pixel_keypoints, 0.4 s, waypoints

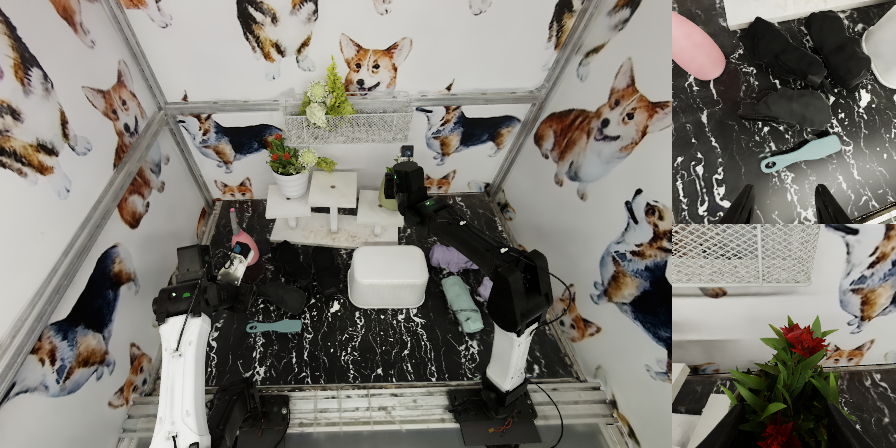R 192 -142 886, 7 -53 85, 100 1 -7, 55. L -222 163 732, 20 12 97, 95 23 -23, 39. Camera 885, -2 -64 -76

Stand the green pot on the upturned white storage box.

R572441451558417456571417461 L382607500422605499399593501
